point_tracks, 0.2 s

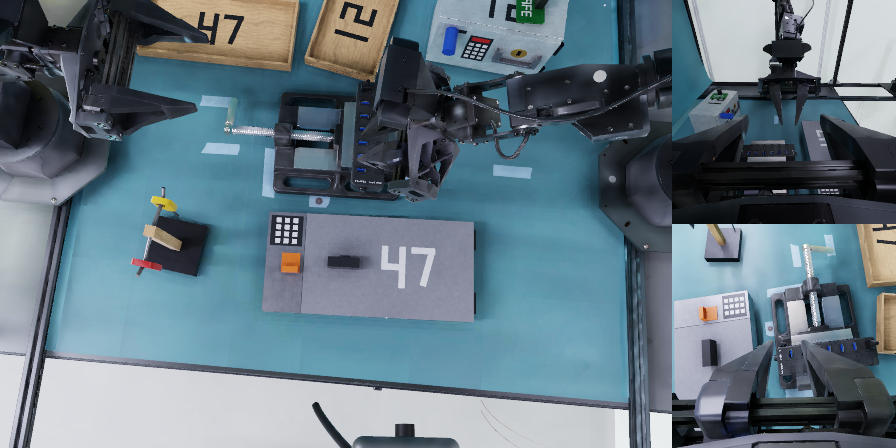R 43 -97 655, -66 8 75, 16 -96 24, 28. L -147 -154 533, 100 9 1, -9 97 -22, 70. Camera 790, 1 -20 -98
0: (450.4, 123.8, 0.565)
1: (368.3, 163.5, 0.649)
2: (373.8, 128.1, 0.661)
10: (70.4, 59.1, 0.531)
11: (183.3, 112.0, 0.523)
12: (196.5, 30.5, 0.543)

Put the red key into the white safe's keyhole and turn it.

0: (432.7, 142.8, 0.559)
1: (349.5, 180.2, 0.640)
2: (354.3, 143.5, 0.651)
10: (70.3, 59.2, 0.531)
11: (183.3, 112.1, 0.523)
12: (196.5, 30.5, 0.543)
